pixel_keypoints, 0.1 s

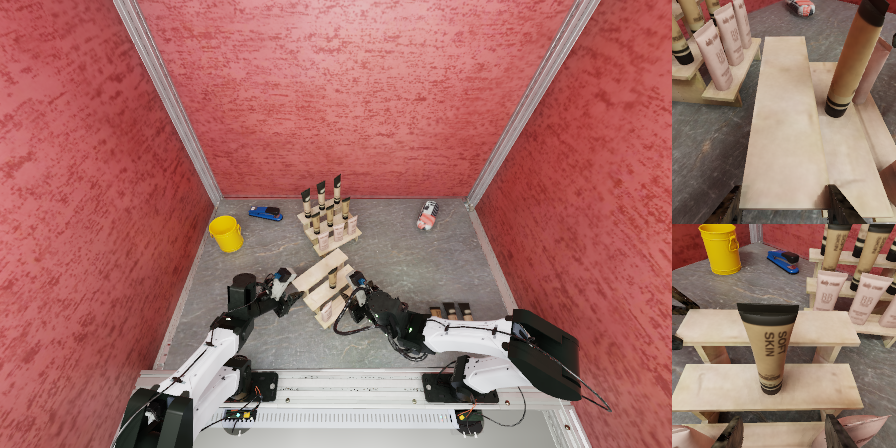R 38 194 808, -59 -33 74, 76 -53 37, 50. L -123 198 836, 68 -19 71, 65 59 -47, 51. Camera 894, 1 -63 -78

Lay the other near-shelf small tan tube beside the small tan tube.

R535624484496598472517576480 L427618500466605503455585497
